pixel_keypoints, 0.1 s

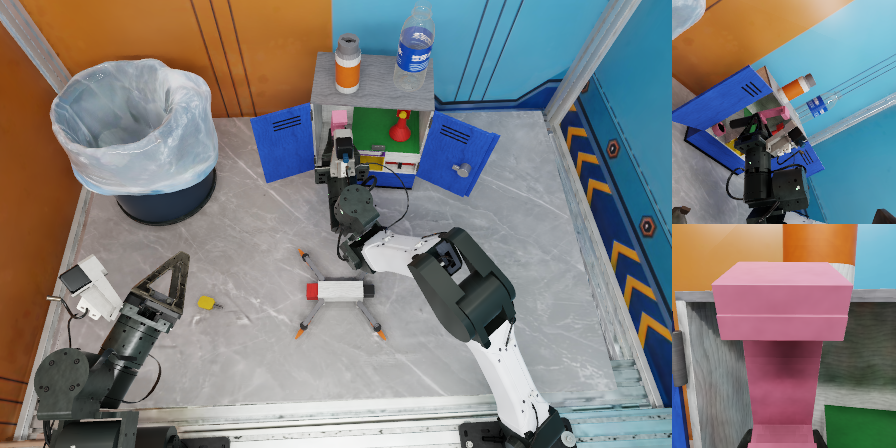R 4 -175 844, -8 -96 25, 100 -7 5, 26. L -226 58 608, 38 -84 37, 45 -18 -88, 93. Camera 860, 0 -47 -88

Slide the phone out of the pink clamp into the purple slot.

R508452516492368515509366514 L294681500347554504337566497
